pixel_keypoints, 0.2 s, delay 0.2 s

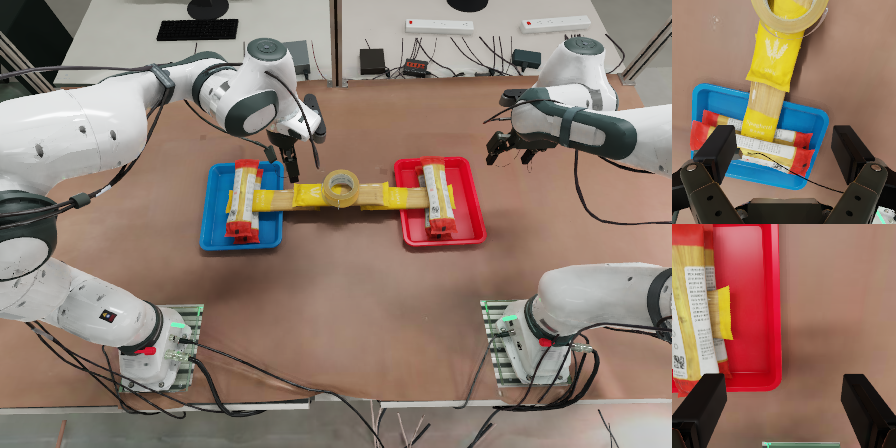R 475 -173 997, 2 44 90, 100 -3 -1, 82. L -121 -156 951, 0 41 91, 27 88 -40, 82. Camera 1073, -2 -44 -90

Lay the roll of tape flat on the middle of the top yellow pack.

R689365500650408500689407500 L446368495457439490449389498
